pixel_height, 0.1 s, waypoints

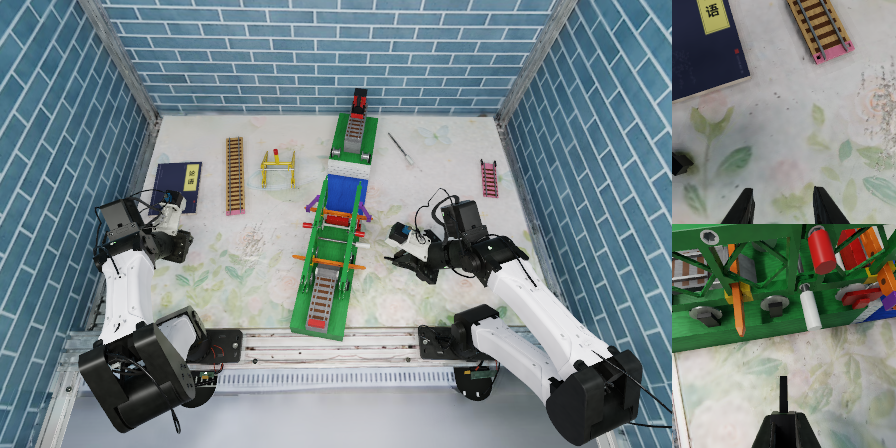R 163 760 338, -64 73 23, 33 0 94, 13. L -350 782 399, 8 81 58, 97 6 -22, 38. Camera 890, 2 87 49, 100 -2 0

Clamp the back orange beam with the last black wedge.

R387267129500488504487 L162236098507464502499
